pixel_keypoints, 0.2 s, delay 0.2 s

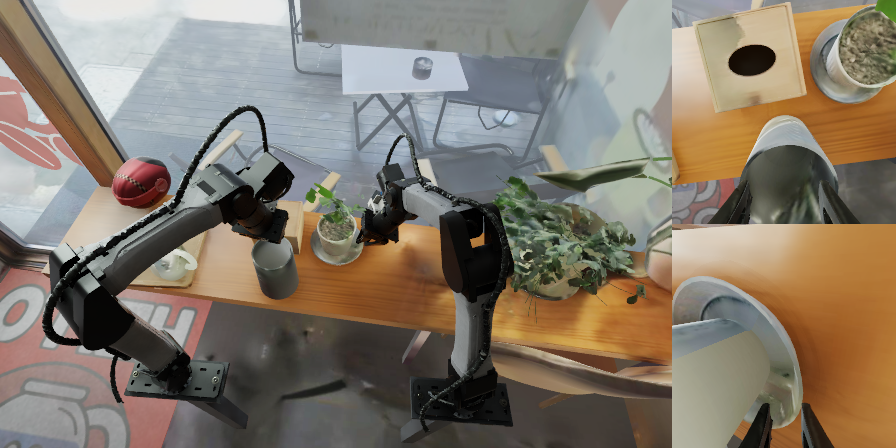R 72 45 1000, -48 49 73, 88 34 35, 22. L -142 17 828, 10 27 96, 97 21 -16, 47. Camera 888, 1 -57 -82

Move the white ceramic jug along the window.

R561477457526509461541518462 L393479510426503515394494508
